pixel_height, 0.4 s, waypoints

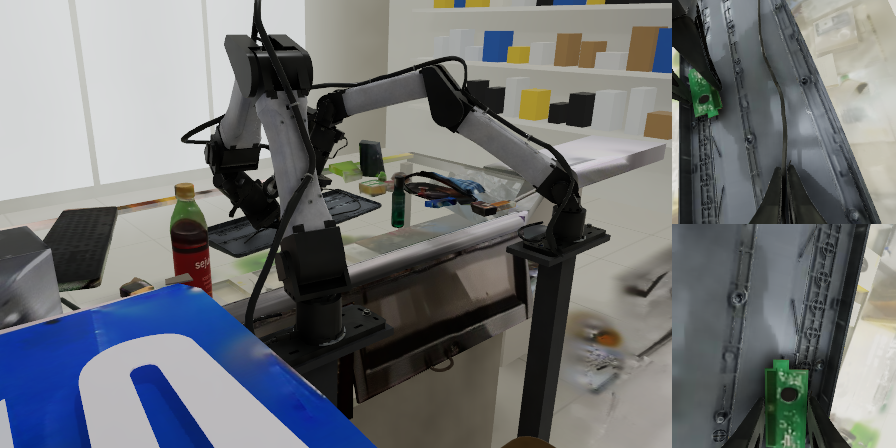R -95 397 1277, -41 91 -7, -79 -31 53, 27. L -120 398 1152, 44 69 58, 49 36 -79, 3. Camera 425, 0 33 94, 100 0 0

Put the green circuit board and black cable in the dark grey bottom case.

R294205027501499501497 L278224026499499500497
